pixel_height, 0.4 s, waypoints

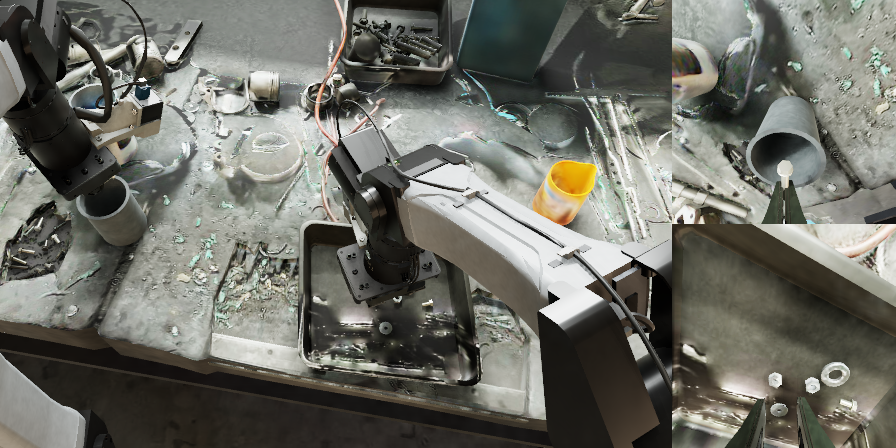R 73 664 264, -2 100 0, 94 2 35, 24. L -274 587 363, -1 100 7, 68 6 -73, 3. Camera 707, 2 88 47, 100 -3 0

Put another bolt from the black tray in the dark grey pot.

R378290046501500501499 L092185124501500500497
